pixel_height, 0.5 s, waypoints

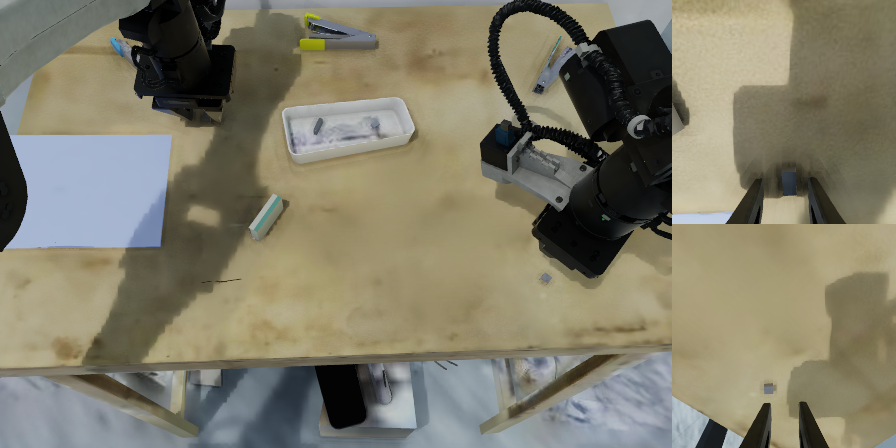R 224 498 237, -4 99 14, 65 -9 75, 20. L -159 542 430, 0 99 13, 100 0 -5, 31. Camera 555, 1 89 45, 100 -1 0

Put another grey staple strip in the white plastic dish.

R557249052498500500501 L203112013501501499501
